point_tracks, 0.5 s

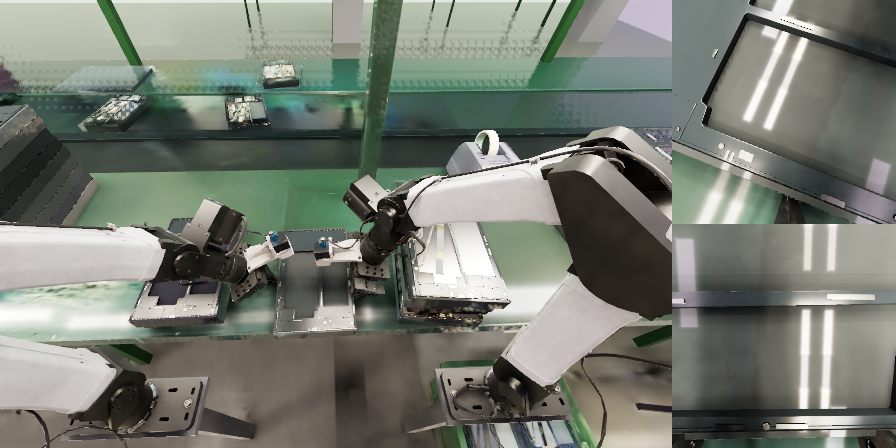R 40 113 606, -33 62 71, -5 -76 64, 94. L -139 122 597, 52 36 77, 39 71 -59, 0. Camera 557, 1 -64 -77
0: (378.2, 244.3, 0.520)
1: (356.8, 299.4, 0.569)
2: (352.0, 253.5, 0.642)
10: (226.3, 266.8, 0.504)
11: (273.2, 284.0, 0.591)
12: (270.9, 276.4, 0.603)

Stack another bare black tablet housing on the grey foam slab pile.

0: (372.3, 239.5, 0.516)
1: (345.4, 294.4, 0.561)
2: (340.1, 247.7, 0.632)
10: (230.1, 260.0, 0.501)
11: (279.5, 276.4, 0.585)
12: (277.2, 268.8, 0.597)
